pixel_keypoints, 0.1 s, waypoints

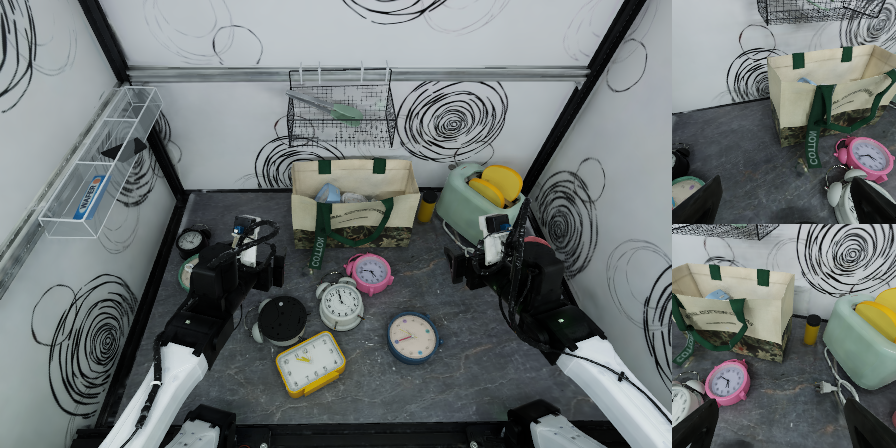R 277 49 761, -27 -47 84, 96 -21 19, 93. L -154 50 756, 23 -49 84, 97 20 -15, 93. Camera 886, 0 -64 -77

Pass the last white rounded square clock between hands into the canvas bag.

done
